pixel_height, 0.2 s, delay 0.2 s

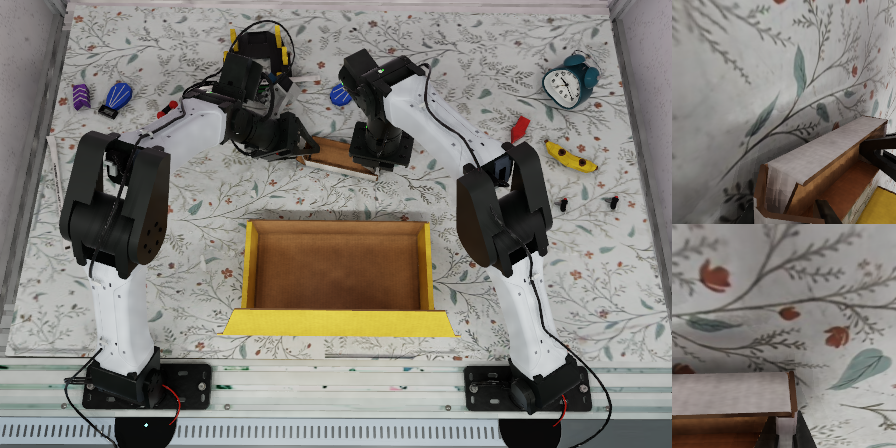R 84 850 389, 1 100 -7, 98 -2 -22, 8. L -45 843 423, 71 70 6, 70 -70 -15, 27. Camera 867, 1 95 31, 100 -1 0

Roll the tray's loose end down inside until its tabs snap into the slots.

R377168017500500500493 L304145028500498498505
